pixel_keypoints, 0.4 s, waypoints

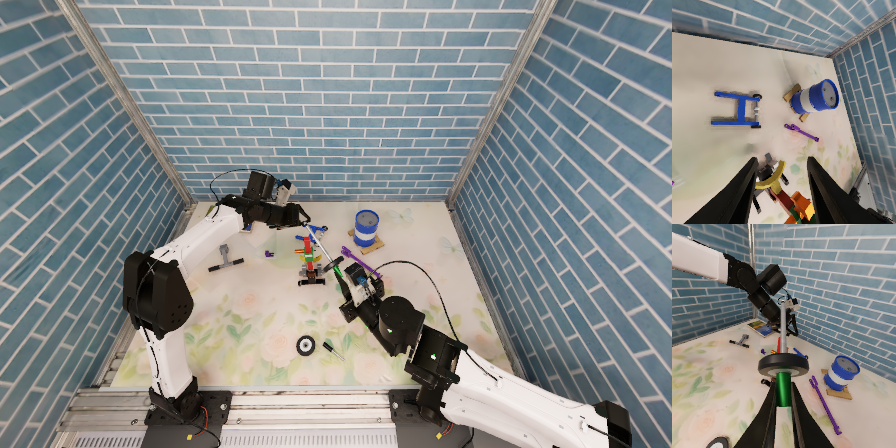R 12 116 575, -56 -54 63, 81 -52 27, 15. L -111 -12 808, 61 14 78, 80 -14 -59, 50. Camera 801, 1 -64 -77

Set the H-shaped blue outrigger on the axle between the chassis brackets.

R539635500500581502510570498 L452487595478499615463498589
